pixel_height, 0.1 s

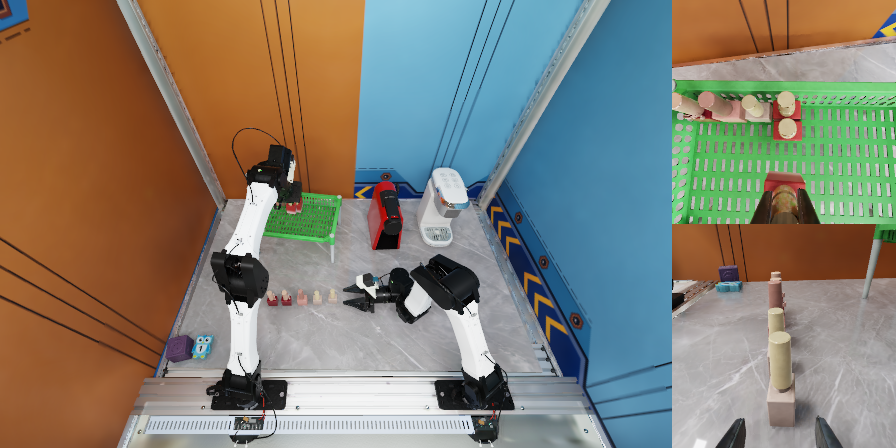R 31 854 400, -99 11 1, 1 2 100, 41. L -157 647 663, 5 81 58, 99 3 -13, 15. Camera 892, 0 77 64, 100 1 0

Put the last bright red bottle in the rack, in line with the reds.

R347296038500500500501 L292197239498503498485
